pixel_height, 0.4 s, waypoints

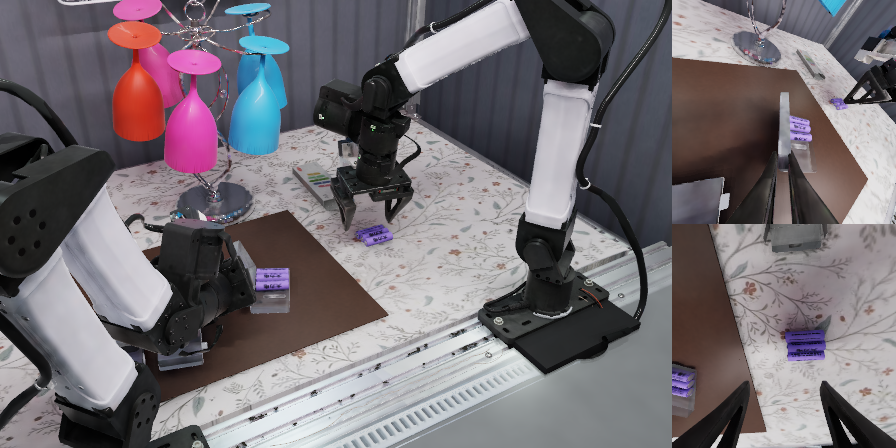R 50 561 899, -8 99 14, 93 2 37, 70. L -146 561 735, 14 44 88, 91 -40 5, 10. Camera 621, 0 54 84, 100 0 0

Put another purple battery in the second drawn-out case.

R378225036502493499499 L232281061500500500495
